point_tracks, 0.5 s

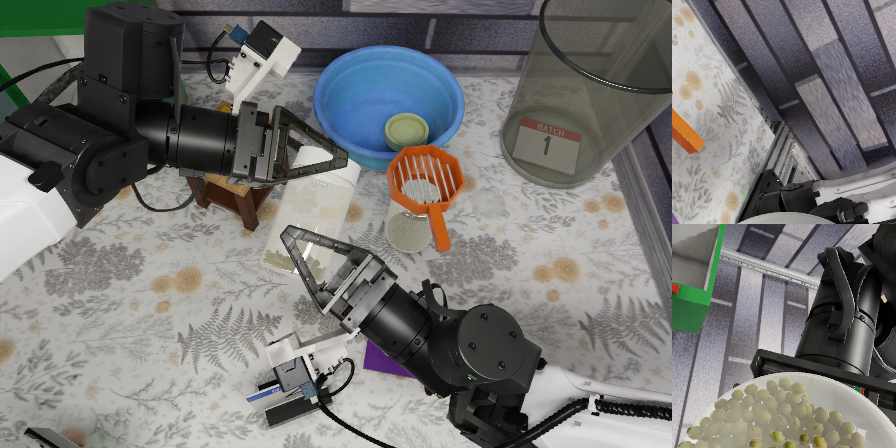R -33 17 459, -76 -64 7, -3 -9 -100, 90. L -10 -60 462, 95 13 28, 27 2 -96, 62. Camera 709, 2 -49 -87
0: (397.7, 323.5, 0.450)
1: (306.4, 244.3, 0.514)
2: (295.2, 238.7, 0.405)
10: (197.6, 139.9, 0.429)
11: (336.9, 157.0, 0.423)
12: (315.4, 165.7, 0.502)

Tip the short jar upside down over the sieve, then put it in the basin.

0: (397.5, 323.1, 0.450)
1: (305.9, 243.4, 0.511)
2: (295.6, 238.2, 0.405)
10: (197.6, 140.1, 0.429)
11: (333.6, 158.4, 0.433)
12: (317.9, 164.7, 0.491)
